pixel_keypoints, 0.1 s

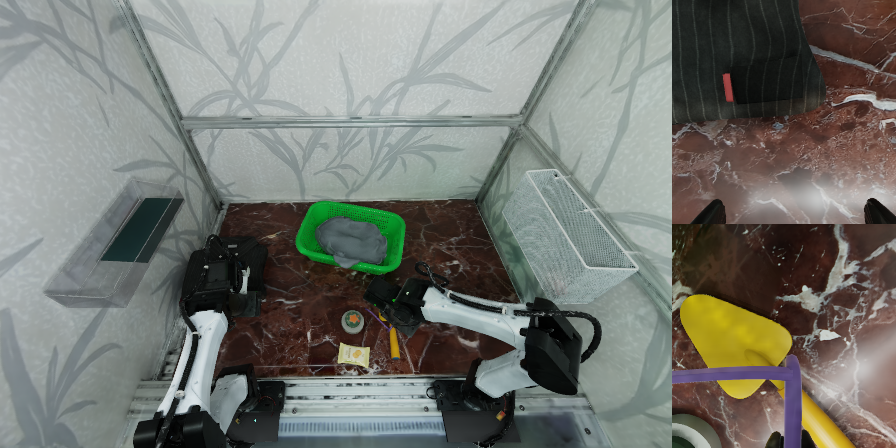R 183 277 810, 11 42 90, 74 57 -36, 5. L -264 234 809, -1 27 96, 100 -2 2, 69. Camera 885, -1 -64 -77

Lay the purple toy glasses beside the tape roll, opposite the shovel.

R549629495544635494548640499 L396619499428618498396619500
